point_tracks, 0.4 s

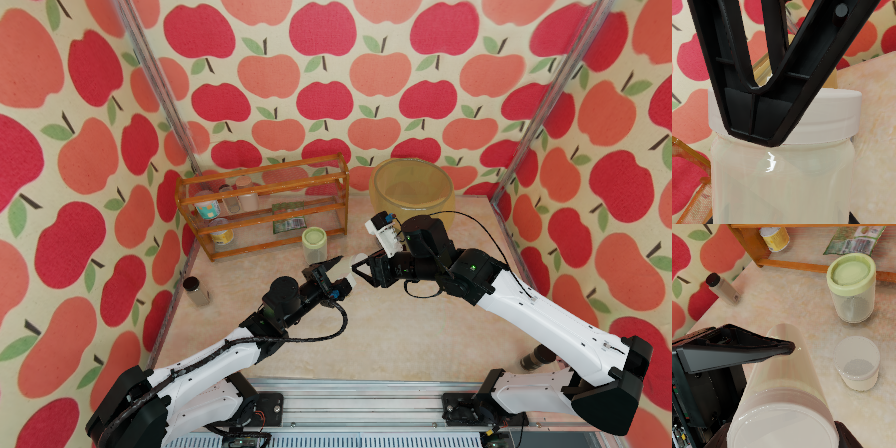R 65 93 685, -71 8 70, 66 -24 71, 54. L 19 111 734, 73 -49 48, 48 86 14, 54. Camera 883, 0 -65 -76
0: (410.5, 265.4, 0.602)
1: (354.3, 270.1, 0.659)
2: (373.4, 259.3, 0.711)
10: (305.7, 298.4, 0.676)
11: (350.7, 281.5, 0.739)
12: (336.3, 256.2, 0.729)

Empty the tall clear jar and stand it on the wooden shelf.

0: (410.5, 266.1, 0.601)
1: (356.7, 269.3, 0.665)
2: (372.2, 261.2, 0.706)
10: (305.6, 297.8, 0.674)
11: (349.1, 277.1, 0.734)
12: (337.8, 258.0, 0.726)
